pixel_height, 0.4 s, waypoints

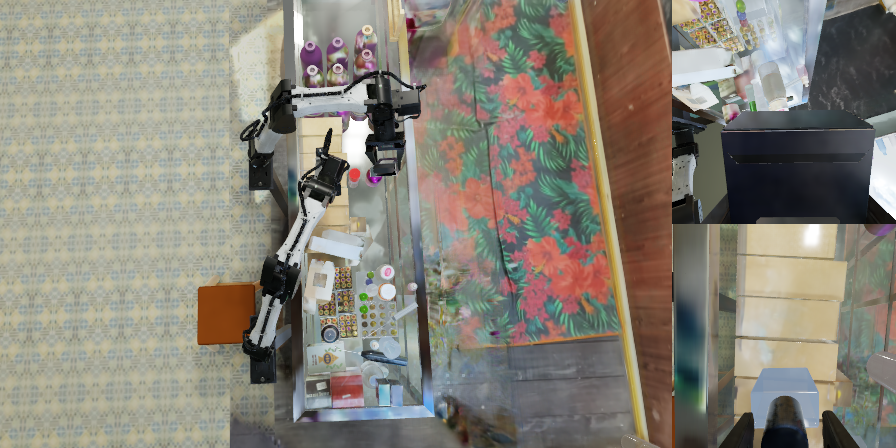R -35 1360 359, -4 93 37, 100 0 9, 40. L 150 1201 364, 16 64 -75, 96 -26 -2, 59. Camera 1454, 0 99 16, 100 0 0

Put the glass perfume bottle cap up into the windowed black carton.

R323182103501500499460 L388166254500500500498
